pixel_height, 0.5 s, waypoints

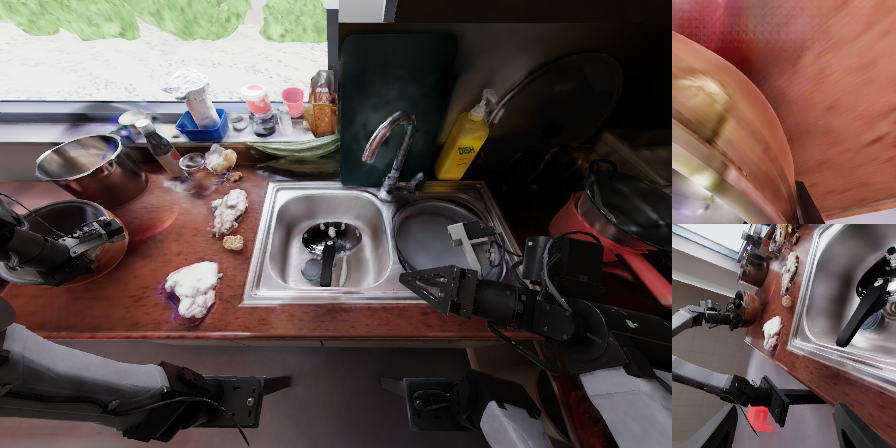R 130 361 127, -85 35 40, 47 85 23, 70. L -573 482 196, -18 97 14, 76 23 -60, 16. Camera 760, 0 83 55, 100 0 0

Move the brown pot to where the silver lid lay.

R412280399500500500501 L100275263495501495539
